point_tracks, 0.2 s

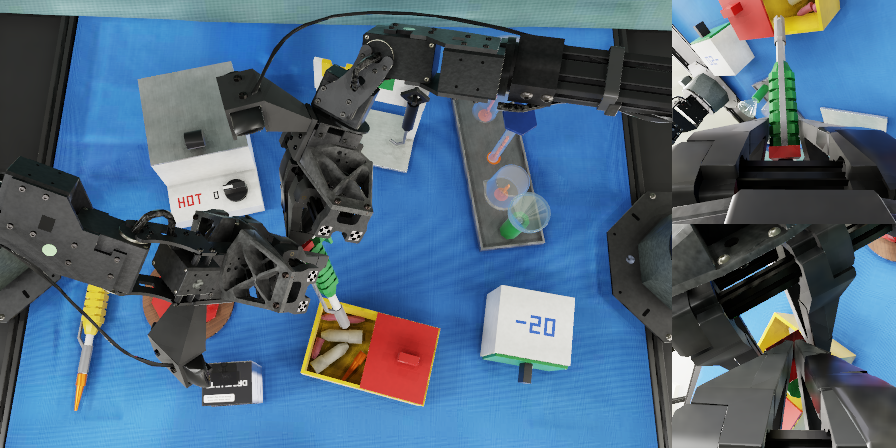R -44 11 611, -40 76 51, -27 -64 72, 0. L -30 36 639, 65 4 76, -70 -37 62, 24. Camera 819, 1 -27 -96
0: (341.5, 136.5, 0.550)
1: (295.1, 241.6, 0.604)
2: (290.8, 228.7, 0.619)
10: (216.9, 258.9, 0.548)
11: (294.3, 250.1, 0.652)
12: (321.9, 266.8, 0.625)

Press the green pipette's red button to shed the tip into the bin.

0: (337.1, 130.5, 0.544)
1: (292.7, 237.6, 0.599)
2: (288.4, 224.8, 0.613)
10: (216.9, 259.2, 0.548)
11: (301.6, 254.8, 0.645)
12: (314.2, 262.4, 0.633)
